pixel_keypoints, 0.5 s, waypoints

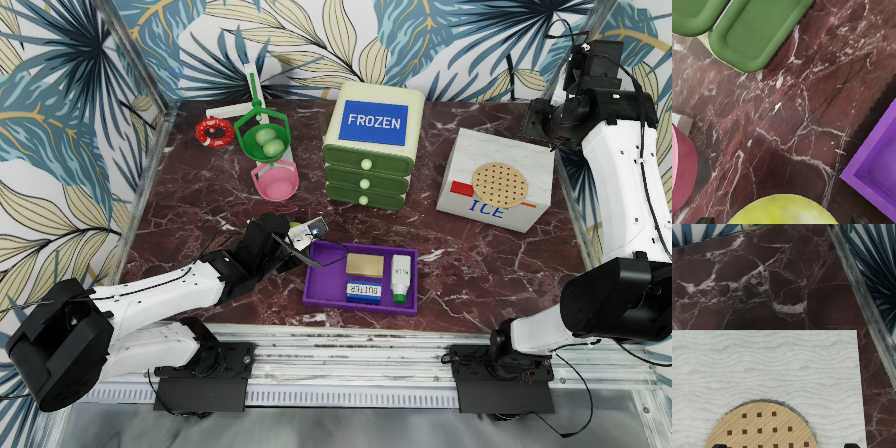R 399 -185 725, 21 -16 96, 95 27 -16, 50. L -89 22 848, 35 -31 89, 48 87 11, 58. Camera 844, -2 -48 -88

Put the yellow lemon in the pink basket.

R730347500686351501726364499 L436542492467493473437472468
